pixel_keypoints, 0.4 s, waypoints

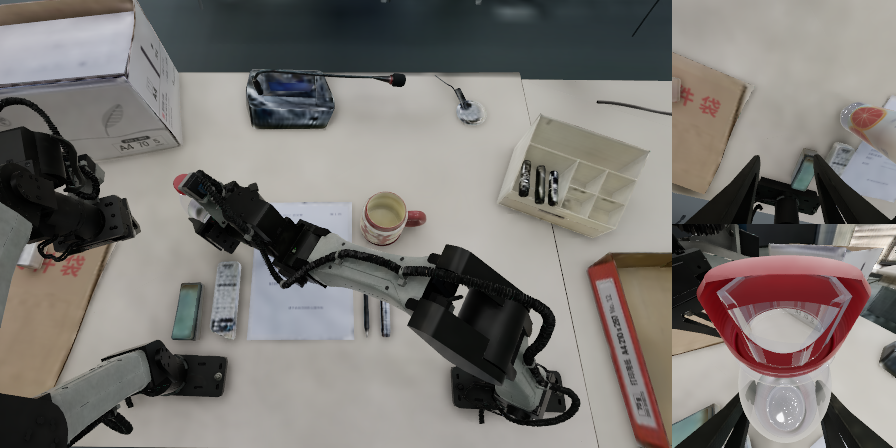R -235 -31 631, -82 -31 49, 49 -82 30, 60. L -382 14 614, -5 18 98, 95 -28 10, 55. Camera 728, 0 -34 -94

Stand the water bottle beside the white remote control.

R418508514366492525380466506 L237492500308502500261522500
